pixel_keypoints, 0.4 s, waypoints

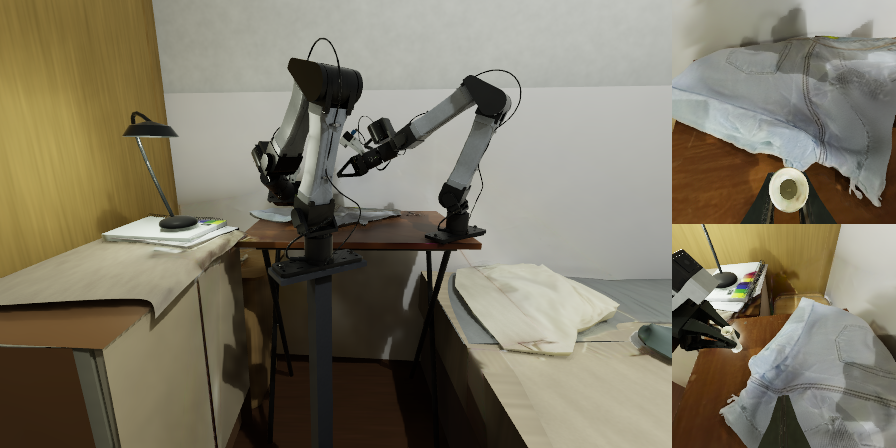R 15 -166 1031, -89 40 19, 12 -21 97, 0. L -127 -68 971, 22 30 93, 97 4 -24, 19. Camera 262, 0 -97 -24

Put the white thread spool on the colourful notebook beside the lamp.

R526419503492432469491432460 L445444500465468501455468499
